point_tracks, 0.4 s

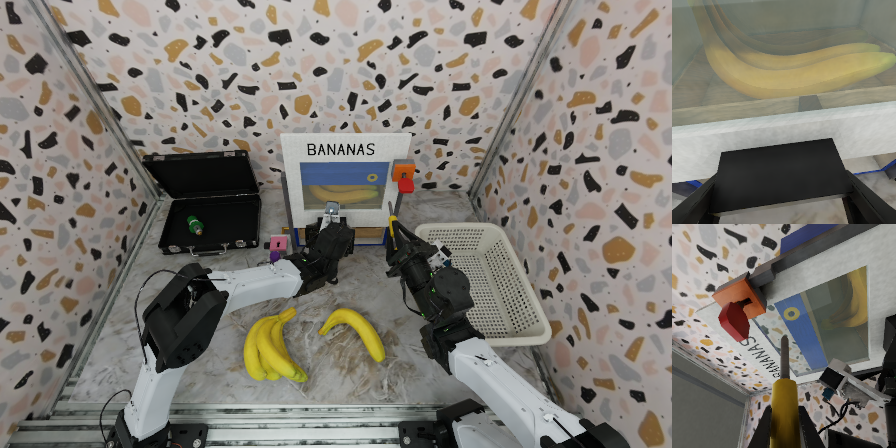R 124 11 652, -33 -81 49, -43 59 68, 19. L -11 9 838, 7 -49 87, 100 9 -3, 82. Camera 795, 1 -64 -77
0: (420.4, 279.5, 0.593)
1: (399.6, 223.7, 0.639)
2: (389.4, 234.2, 0.665)
10: (327.6, 252.5, 0.734)
11: (350.4, 229.2, 0.837)
12: (313.3, 225.8, 0.840)

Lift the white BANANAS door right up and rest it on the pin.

0: (420.5, 279.5, 0.593)
1: (397.2, 226.3, 0.645)
2: (391.9, 231.7, 0.659)
10: (327.2, 240.8, 0.697)
11: (343.3, 214.2, 0.796)
12: (320.1, 212.2, 0.798)
